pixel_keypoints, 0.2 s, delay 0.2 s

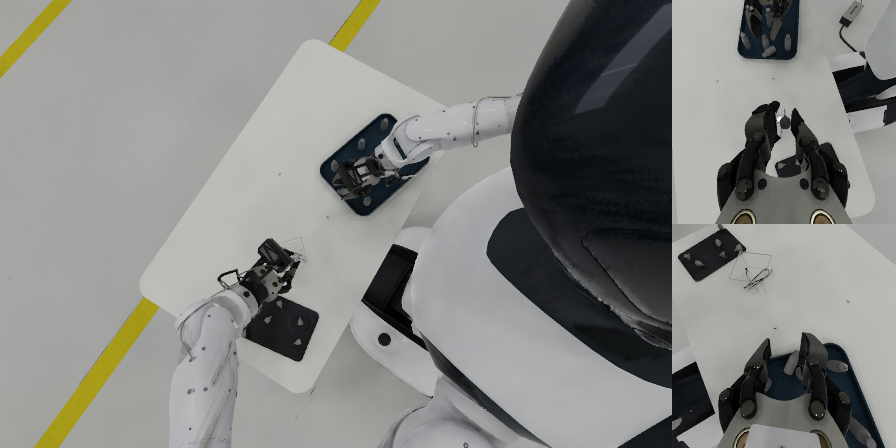R 13 -92 897, -73 48 49, -45 -87 18, 40. L -105 90 769, 53 -44 72, 72 68 -11, 14. Camera 972, 0 -18 -98

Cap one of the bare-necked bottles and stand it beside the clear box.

R539367520525430526507407523 L421600500460560501454551499
